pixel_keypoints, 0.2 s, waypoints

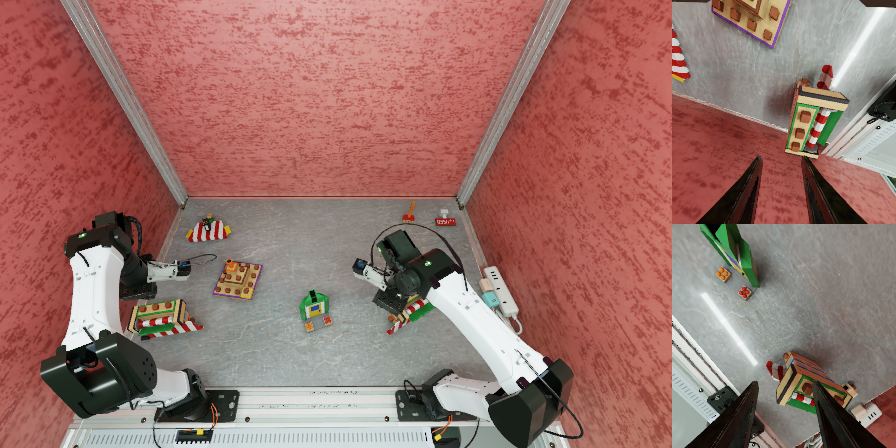R 127 183 763, -18 41 89, 49 -75 45, 56. L -474 165 756, -15 54 83, 31 82 -48, 41. Camera 893, 1 -63 -77

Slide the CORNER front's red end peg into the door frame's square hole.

R569589495543623497557582499 L293572500312622490315593494
